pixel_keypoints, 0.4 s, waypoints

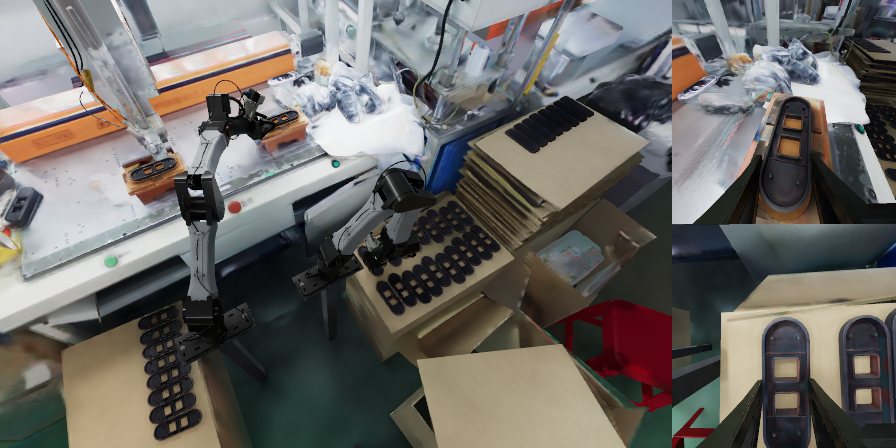R 128 131 1232, -22 24 94, 87 -38 30, 47. L -230 -350 1143, 70 -30 65, 67 60 -44, 50. Camera 1184, 0 -55 -84

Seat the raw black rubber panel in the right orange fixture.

R549534476531549481544538478 L399345477436343479426331475
